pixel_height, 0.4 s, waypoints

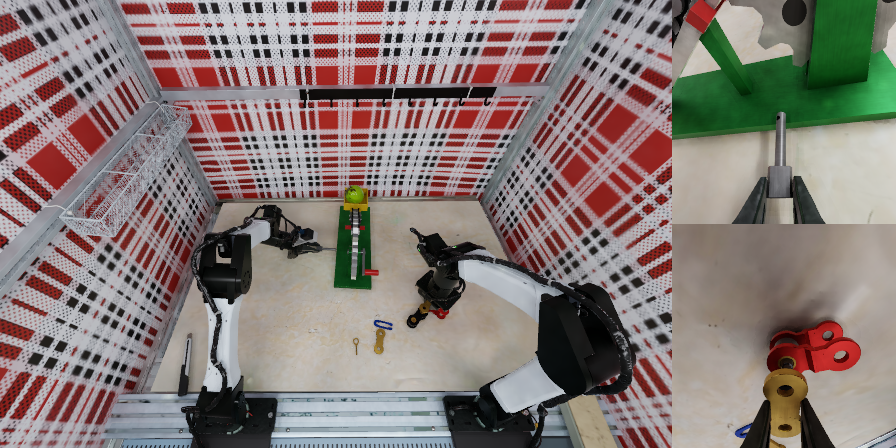R 267 740 313, 0 100 0, 63 0 -78, 19. L -79 759 524, 87 48 7, -6 25 -97, 18. Camera 806, -1 77 64, 100 1 0

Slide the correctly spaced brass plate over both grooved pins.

R429304057499498498485 L316247048500499500485
